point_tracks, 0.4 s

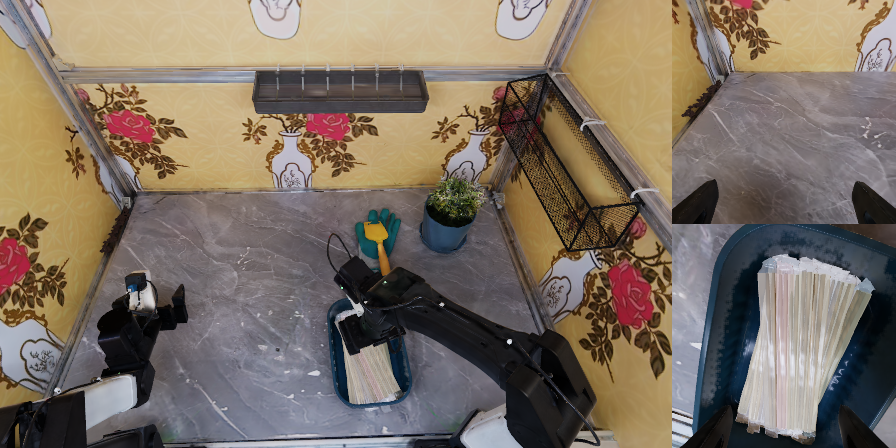R 64 241 808, -11 55 83, 92 -26 29, 72. L -400 152 867, -10 -57 82, 100 -5 8, 92. Camera 882, 0 -64 -77
0: (377.8, 318.9, 0.708)
1: (346.6, 345.8, 0.794)
2: (385.4, 330.7, 0.821)
10: (142.7, 333.6, 0.769)
11: (184.9, 289.6, 0.872)
12: (133.9, 292.8, 0.863)

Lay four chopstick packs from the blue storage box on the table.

0: (369.0, 323.2, 0.743)
1: (336.2, 345.9, 0.829)
2: (373.8, 332.1, 0.860)
